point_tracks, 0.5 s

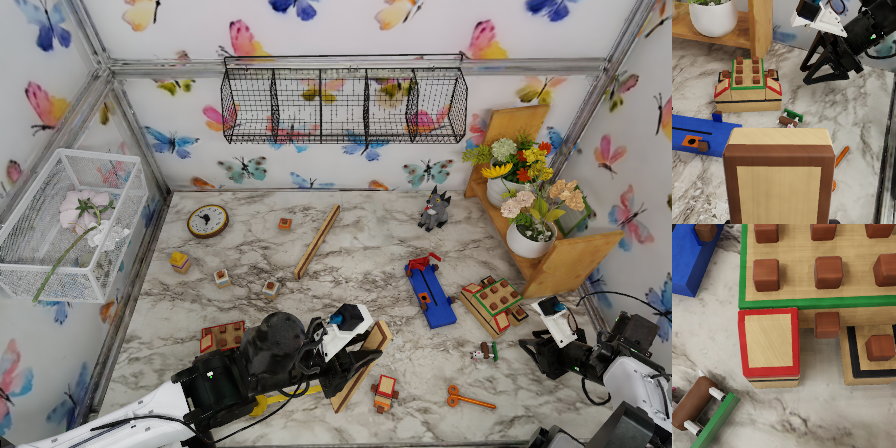R 409 244 833, -34 -3 94, 89 -32 31, 40. L 54 192 630, 87 -6 48, 39 67 -63, 31. Camera 867, 0 -65 -76
0: (584.2, 360.4, 0.720)
1: (520.4, 346.2, 0.824)
2: (541.6, 334.4, 0.842)
10: (300.6, 362.2, 0.572)
11: (377.1, 359.0, 0.615)
12: (362.8, 331.4, 0.646)

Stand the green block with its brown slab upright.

0: (574.4, 361.6, 0.735)
1: (512.9, 349.6, 0.837)
2: (533.0, 337.2, 0.857)
10: (299.2, 358.9, 0.565)
11: (375.3, 350.4, 0.610)
12: (365.1, 330.9, 0.632)
